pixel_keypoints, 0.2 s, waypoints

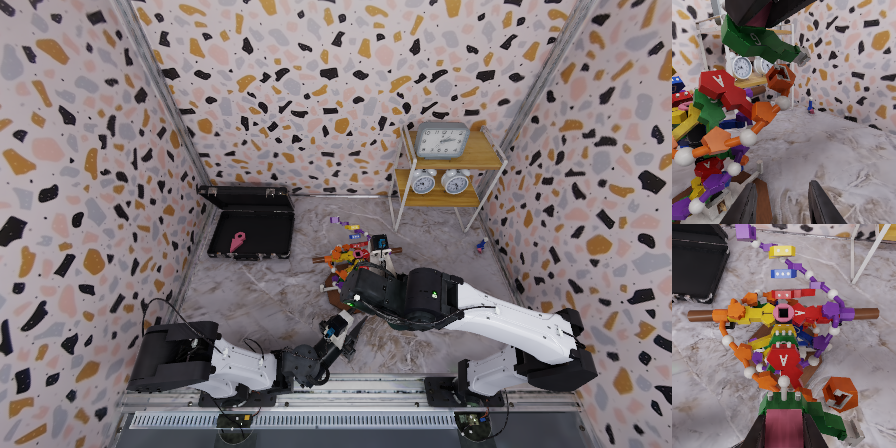R 86 127 645, -12 -11 99, 99 -10 11, 20. L 56 230 696, 69 -58 43, 72 54 -43, 34. Camera 879, 2 -64 -77

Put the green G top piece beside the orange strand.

R552604514531579512540577510 L489693500532650498513625502
